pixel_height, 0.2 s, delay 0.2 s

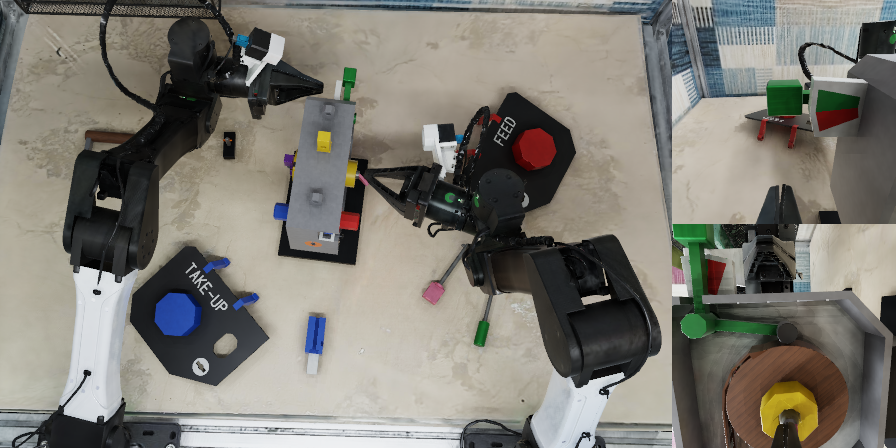R 62 869 347, -92 6 39, 5 100 -2, 2. L -27 859 487, 99 0 -13, -13 0 -99, 0. Camera 1002, 1 95 30, 100 -1 0

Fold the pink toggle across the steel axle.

R369184132501497501499 L313087143
